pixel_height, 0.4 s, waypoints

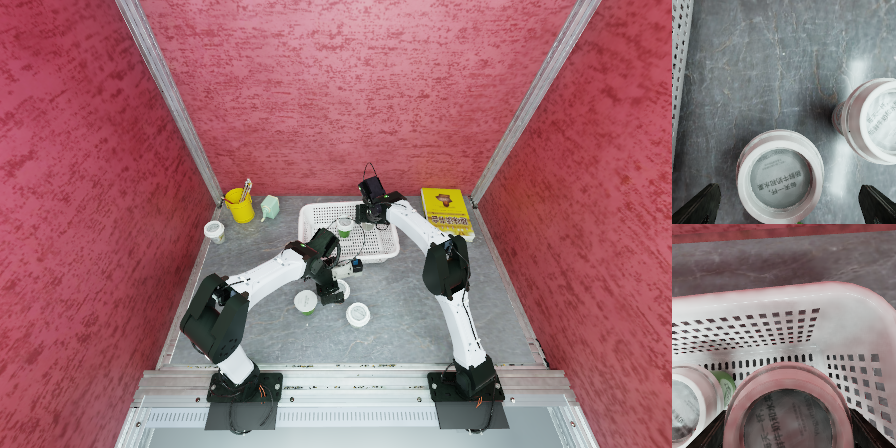R 135 779 661, -2 84 54, 100 3 -1, 71. L 11 788 380, 43 90 6, 18 -2 -98, 93. Camera 891, 1 78 63, 100 -1 0

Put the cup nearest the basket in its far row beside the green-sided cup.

R369225070492500496496 L339292063502500499495
